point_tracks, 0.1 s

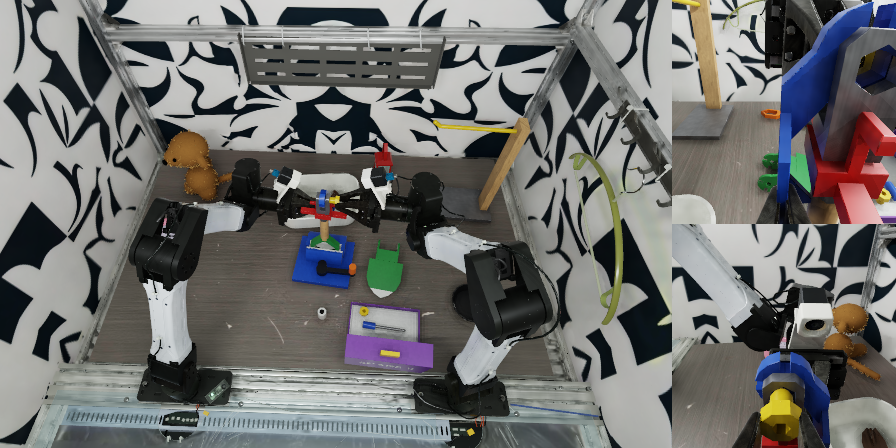R 12 -48 841, -99 -12 9, 15 -82 56, 21. L -43 -42 920, 99 15 -7, -16 81 -57, 5. Camera 925, 0 -57 -82
0: (395.9, 208.3, 0.830)
1: (340.1, 209.6, 0.829)
2: (342.7, 194.9, 0.852)
10: (270.1, 199.4, 0.928)
11: (317.4, 210.9, 0.913)
12: (319.4, 202.8, 0.928)

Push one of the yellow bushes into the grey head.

0: (394.4, 207.5, 0.832)
1: (339.5, 205.1, 0.837)
2: (340.7, 198.0, 0.849)
10: (270.1, 199.4, 0.928)
11: (317.6, 210.4, 0.914)
12: (319.3, 203.3, 0.927)
